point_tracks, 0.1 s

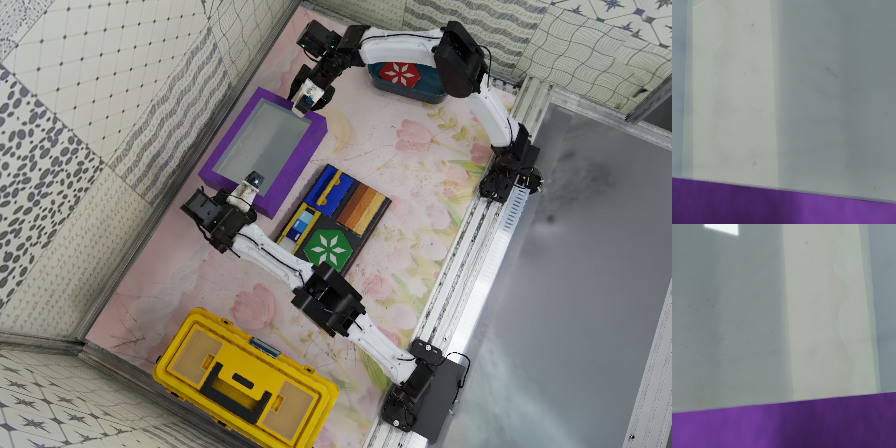R -98 -307 1252, -59 50 63, -78 -55 -29, 45. L -245 -53 1173, -7 -37 92, 78 55 29, 46. Camera 1189, 0 -31 -95
0: (324.8, 72.7, 1.177)
1: (307.9, 113.0, 1.262)
2: (287.7, 97.2, 1.243)
10: (228.2, 220.4, 1.062)
11: (246.1, 210.0, 1.183)
12: (223.0, 194.4, 1.164)

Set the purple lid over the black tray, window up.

0: (323.4, 74.0, 1.156)
1: (305.6, 116.0, 1.236)
2: (284.5, 100.0, 1.215)
10: (232.1, 213.5, 1.049)
11: (251.1, 201.1, 1.168)
12: (228.4, 184.7, 1.148)
